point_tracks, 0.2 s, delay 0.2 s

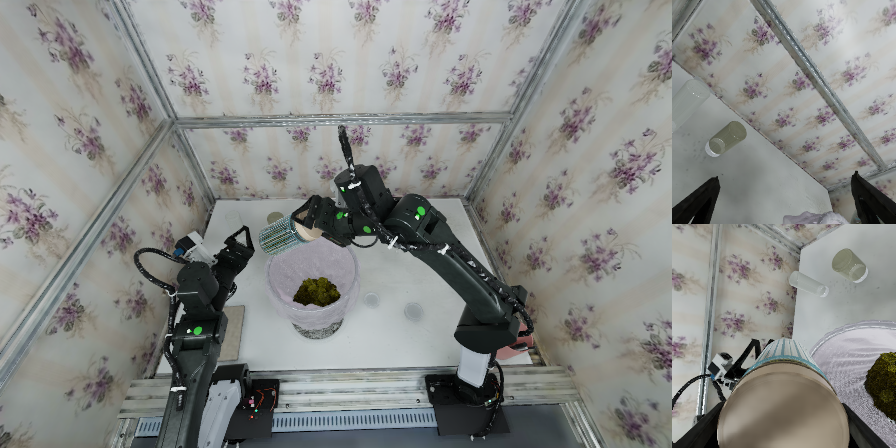R -58 -1 606, -74 3 67, 62 41 67, 75. L -251 42 691, 6 -70 71, 63 -52 -57, 92. Camera 878, 0 -64 -77
0: (352.1, 221.4, 0.526)
1: (294.4, 214.4, 0.574)
2: (323.9, 231.9, 0.638)
10: (219.3, 281.0, 0.606)
11: (246.5, 229.3, 0.659)
12: (227.6, 251.0, 0.723)

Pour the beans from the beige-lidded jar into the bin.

0: (363.2, 204.8, 0.477)
1: (299.2, 191.4, 0.516)
2: (321.6, 209.6, 0.576)
10: (219.5, 284.1, 0.596)
11: (245.8, 230.2, 0.644)
12: (229.7, 252.7, 0.714)
